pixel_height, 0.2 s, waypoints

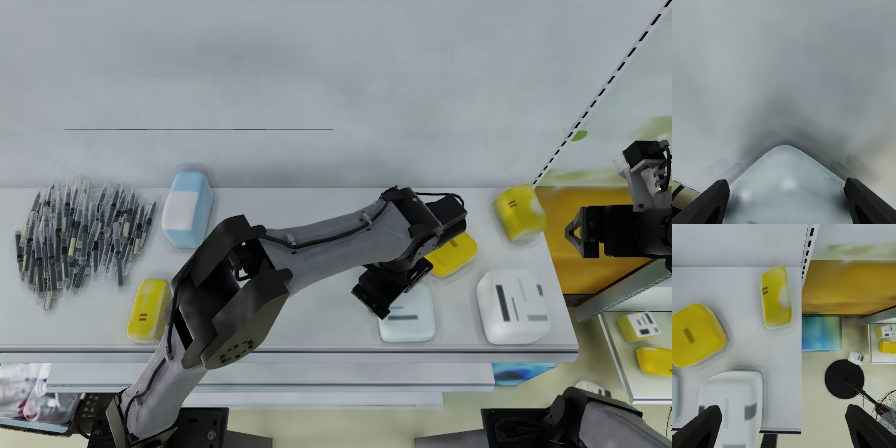R 390 514 275, -2 88 47, 100 1 1, 91. L 96 683 240, 3 100 -6, 72 3 69, 84. Camera 715, 0 87 49, 100 0 0

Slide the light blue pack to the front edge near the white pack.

R604231201500499500501 L388294030500500502499
